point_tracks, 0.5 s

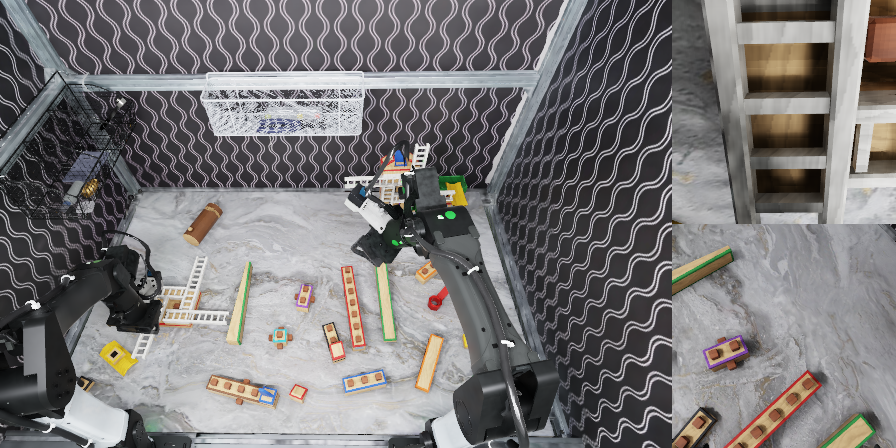R 62 28 783, -55 12 83, 58 -65 48, 70. L -448 251 906, 1 63 78, 100 5 -6, 31. Camera 914, -1 -62 -79
0: (406.6, 231.6, 0.683)
1: (353.8, 252.5, 0.761)
2: (377.5, 223.4, 0.804)
10: (126.9, 305.8, 0.813)
11: (159.6, 329.6, 0.905)
12: (138.8, 328.3, 0.908)

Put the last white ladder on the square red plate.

10: (129.0, 306.5, 0.817)
11: (155.1, 329.7, 0.910)
12: (147.0, 329.2, 0.911)
